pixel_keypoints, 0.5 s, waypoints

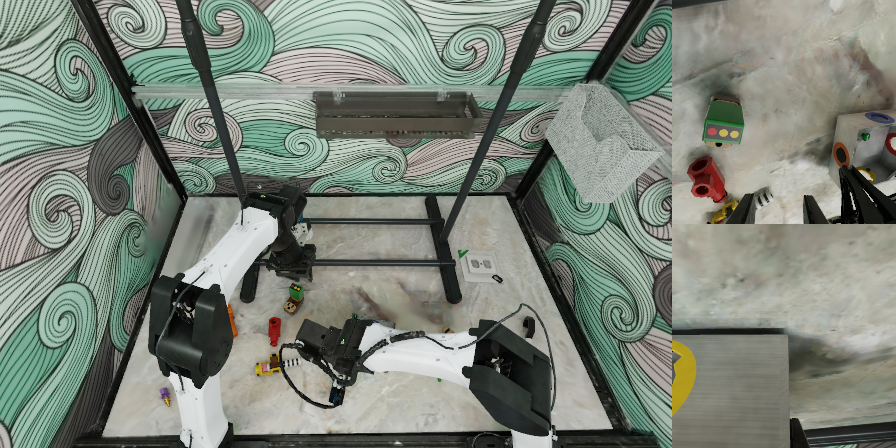R 28 280 794, 5 18 98, -97 -21 9, 4. L -78 127 790, 25 64 73, 95 -3 -30, 26. Camera 844, 1 -63 -78

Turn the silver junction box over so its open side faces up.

R512692511518678509512676509 L449536500475580501459580499
